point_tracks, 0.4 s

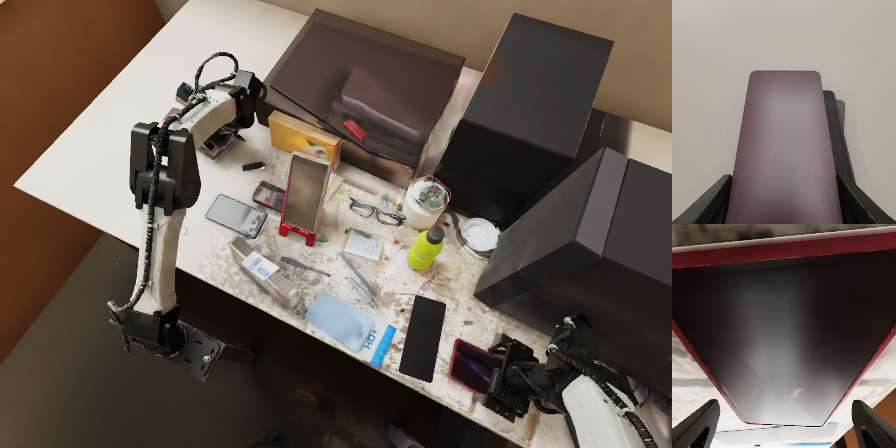R 306 303 707, -25 31 92, -45 80 -39, 93. L -354 -253 917, -77 -3 64, 37 -84 40, 74. Camera 794, 0 -40 -92
0: (532.7, 379.9, 0.597)
1: (494.7, 347.5, 0.729)
2: (479.2, 401.7, 0.685)
10: (226.9, 120.6, 0.840)
11: (210.3, 115.1, 0.936)
12: (191.4, 141.0, 0.898)

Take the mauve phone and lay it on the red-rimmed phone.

0: (533.0, 375.8, 0.561)
1: (492.6, 338.4, 0.693)
2: (478.5, 397.4, 0.654)
10: (223.7, 136.6, 0.757)
11: (208.6, 125.8, 0.848)
12: (192.1, 139.1, 0.829)
